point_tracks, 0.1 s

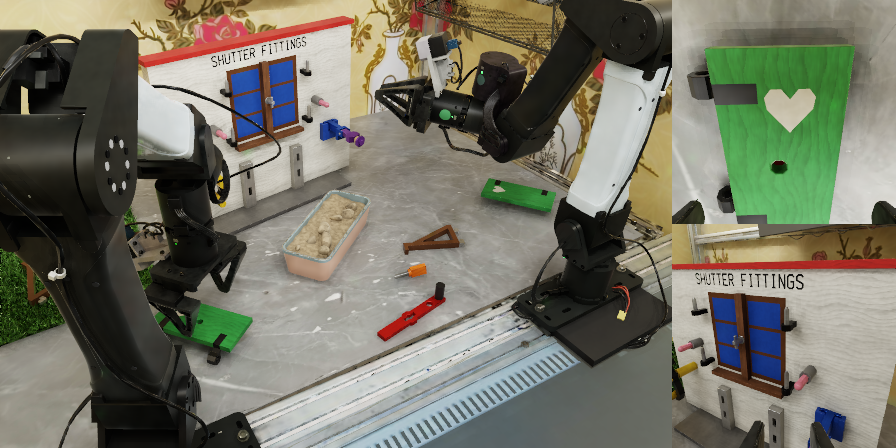R 83 -222 903, -92 -30 26, 38 -52 77, 25. L -175 109 714, 1 82 57, 37 -53 76, 88. Camera 545, 0 -83 -56
0: (454.3, 110.1, 0.872)
1: (380.8, 97.5, 0.886)
2: (389.2, 88.7, 0.921)
10: (190.7, 232.5, 0.645)
11: (226.5, 280.7, 0.755)
12: (181.5, 333.1, 0.673)

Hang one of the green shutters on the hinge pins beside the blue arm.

0: (454.3, 110.0, 0.872)
1: (380.9, 97.3, 0.886)
2: (389.3, 88.6, 0.921)
10: (192.3, 241.4, 0.654)
11: (225.8, 289.6, 0.762)
12: (182.0, 341.5, 0.678)
